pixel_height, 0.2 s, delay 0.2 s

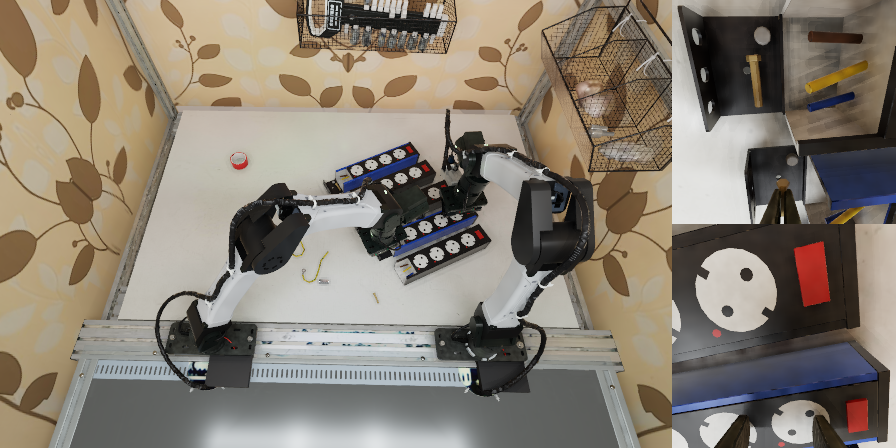R 306 826 508, -2 100 9, 98 0 21, 40. L 119 854 425, 11 98 15, 91 -16 38, 4. Camera 884, 0 87 50, 100 0 0

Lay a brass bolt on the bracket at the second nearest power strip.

R452214053498500500499 L383248018500499499496
